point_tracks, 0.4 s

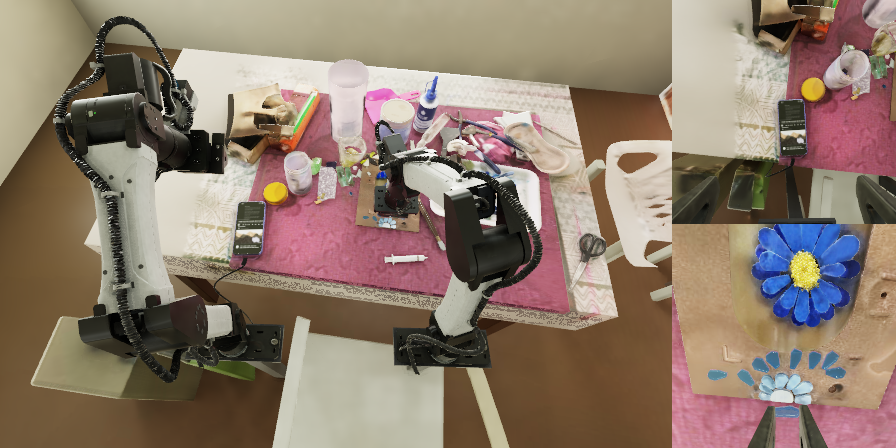R 139 -26 913, -2 36 93, 100 6 0, 16. L -254 -118 655, 4 -1 100, 100 2 -4, 94. Camera 847, 0 -46 -89
0: (399.2, 193.1, 0.801)
1: (383.2, 213.4, 0.913)
2: (397.3, 214.2, 0.913)
10: (163.6, 145.7, 0.535)
11: (228.4, 159.8, 0.653)
12: (167.1, 159.1, 0.657)

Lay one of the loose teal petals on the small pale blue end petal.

0: (388.4, 191.5, 0.804)
1: (375.6, 215.6, 0.912)
2: (389.0, 216.6, 0.911)
